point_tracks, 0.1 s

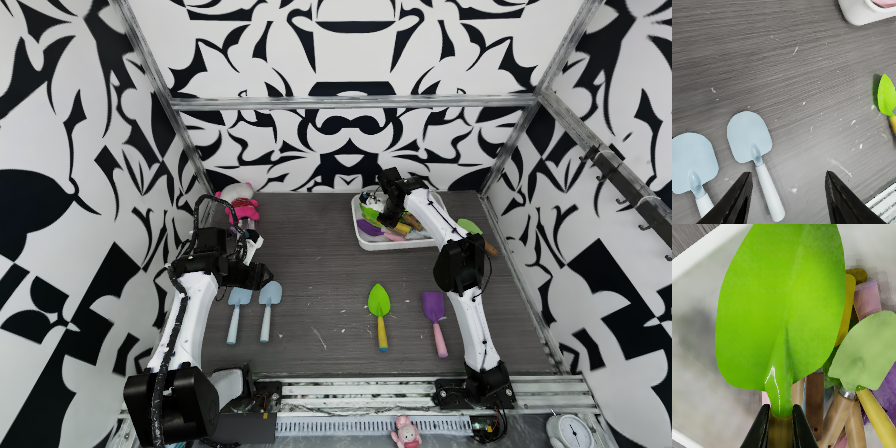R 180 -14 1013, -3 33 94, 51 -81 29, 18. L -206 143 802, 41 21 89, 90 7 -43, 55. Camera 895, 0 -62 -78
0: (394.9, 206.9, 0.900)
1: (384.9, 224.4, 1.008)
2: (389.9, 215.7, 1.019)
10: (230.0, 273.4, 0.695)
11: (272.6, 277.7, 0.786)
12: (251.1, 273.8, 0.818)

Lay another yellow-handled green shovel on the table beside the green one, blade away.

0: (399.3, 201.9, 0.838)
1: (389.2, 218.2, 0.949)
2: (392.1, 213.3, 0.955)
10: (229.9, 273.3, 0.695)
11: (272.7, 277.6, 0.785)
12: (251.0, 273.7, 0.818)
